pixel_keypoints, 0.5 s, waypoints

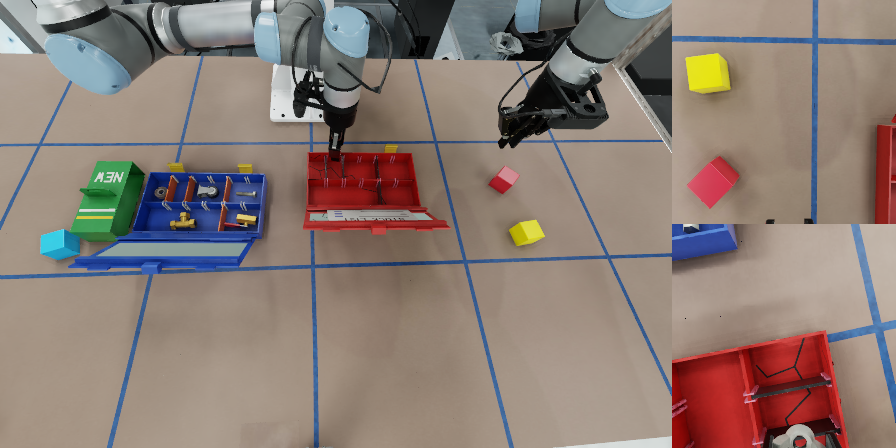R 1 -193 744, -6 41 91, 15 -90 42, 40. L 394 -188 643, -5 42 91, -100 2 -6, 24. Camera 704, 5 -42 -91

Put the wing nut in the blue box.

R435381493442432505443423483 L710312500664377500680377500
